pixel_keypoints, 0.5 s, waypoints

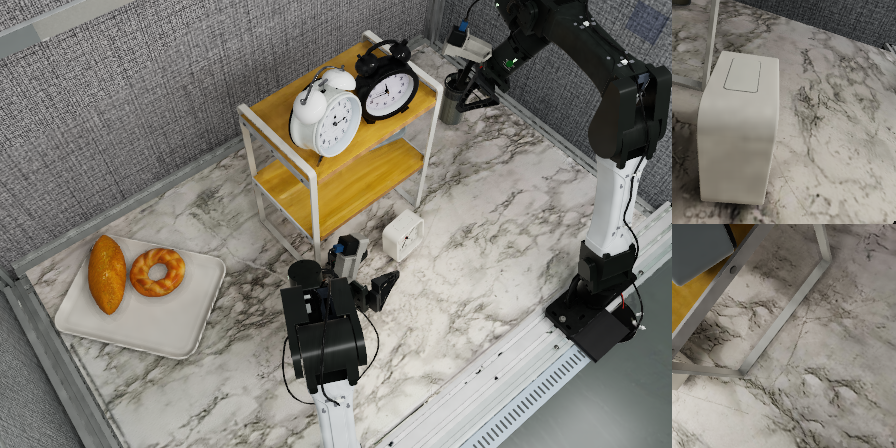R 249 -253 1154, -63 50 59, 17 -66 74, 83. L 81 79 1123, 75 -45 48, 66 44 -61, 83. Camera 1062, 0 -53 -85

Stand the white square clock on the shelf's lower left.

R675248500625330498626289502 L495602512558565513521524497
